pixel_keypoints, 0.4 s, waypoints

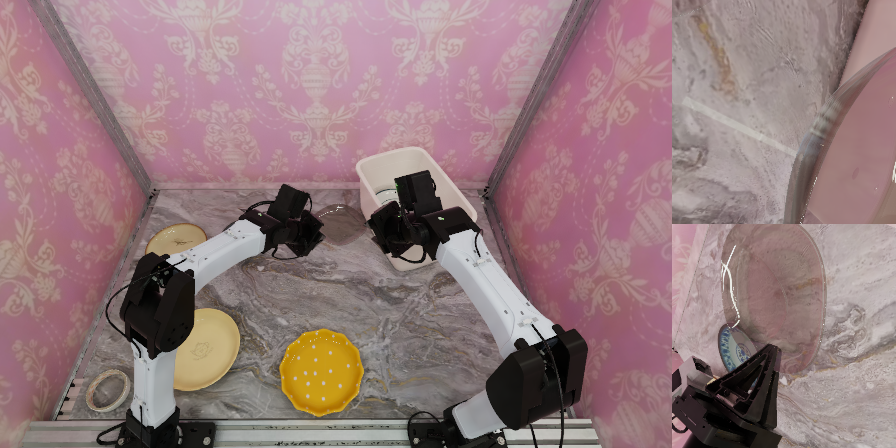R 82 15 798, -44 5 90, 47 86 18, 34. L -39 33 936, 49 12 86, 55 -81 -20, 4. Camera 883, 0 -62 -78

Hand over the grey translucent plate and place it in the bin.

R569507500530492499543527501 L454510487485511488481519487
